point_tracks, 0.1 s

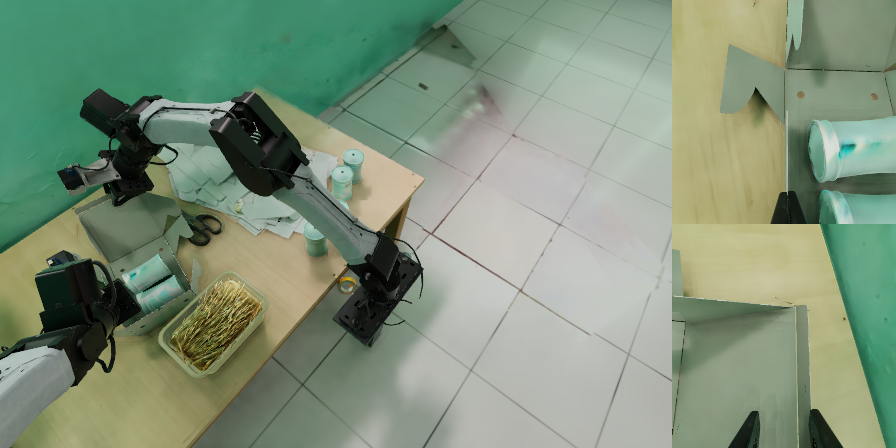R -473 -60 776, -62 56 54, -58 -80 17, 33. L -416 141 675, -37 -6 93, 80 -53 28, 2. Camera 711, 0 -55 -83
0: (132.1, 158.5, 0.711)
1: (120.1, 205.4, 0.772)
2: (108.4, 186.1, 0.781)
10: (96.0, 319.5, 0.563)
11: (117.3, 296.4, 0.678)
12: (106.0, 303.2, 0.672)

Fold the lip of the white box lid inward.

0: (127.2, 158.1, 0.714)
1: (114.4, 205.0, 0.773)
2: (102.4, 185.5, 0.781)
10: (96.3, 319.4, 0.564)
11: (117.4, 298.1, 0.678)
12: (106.9, 304.4, 0.672)
